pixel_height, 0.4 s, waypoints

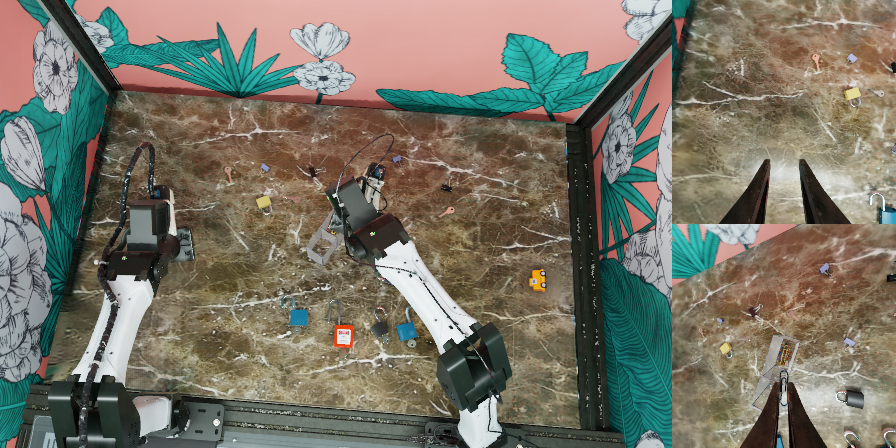R 38 1074 360, -9 87 49, 93 25 -28, 7. L -318 1099 318, 1 88 48, 100 -5 7, 29. Camera 1226, 0 95 30, 100 0 0

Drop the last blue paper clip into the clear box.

R341209133496523507496 L179237127500500500501
